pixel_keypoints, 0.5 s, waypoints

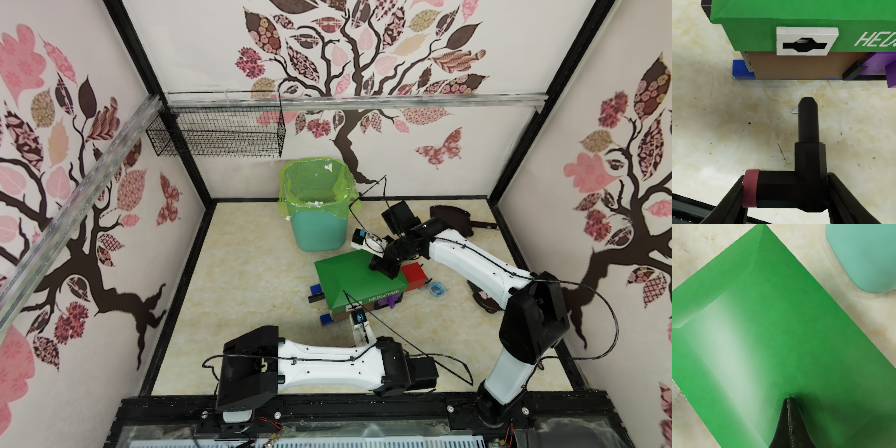R 104 120 853, -47 43 77, 36 -70 61, 0. L 67 313 756, -13 9 99, 96 -24 15, 55. Camera 889, -1 -64 -76

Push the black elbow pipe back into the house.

R562547519536576516538567516 L539702516531670509518676516
